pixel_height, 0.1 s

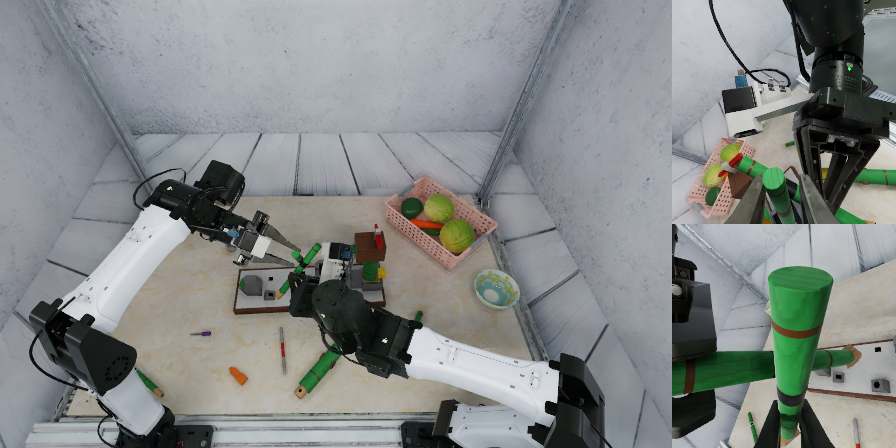R -81 590 365, -58 28 76, 69 67 28, 13. L -84 527 373, 91 33 -27, -41 52 -75, 26. Camera 881, 0 76 65, 100 0 0

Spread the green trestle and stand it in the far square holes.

R296279288502500495487 L290257351495499503501
